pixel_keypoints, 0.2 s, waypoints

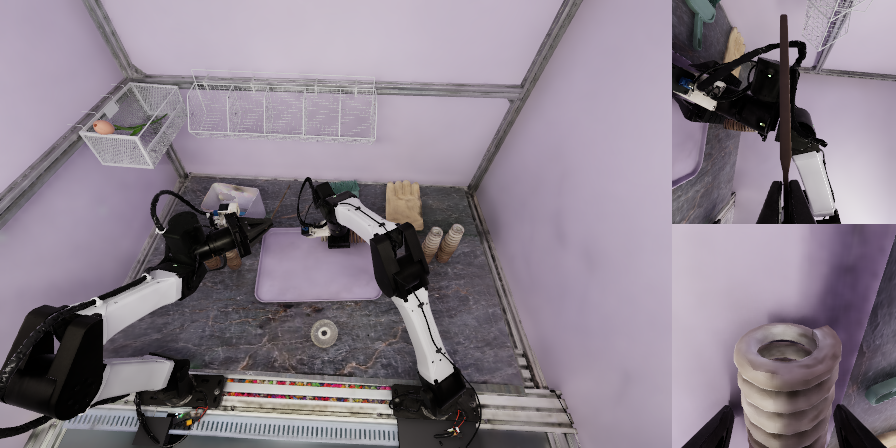R 15 43 976, 9 36 93, -1 -93 36, 69. L -173 0 734, 85 -36 39, 4 -70 -72, 5. Camera 824, 1 -62 -79

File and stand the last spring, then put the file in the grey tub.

R501500500505529508504508493 L384528500431497504432504496
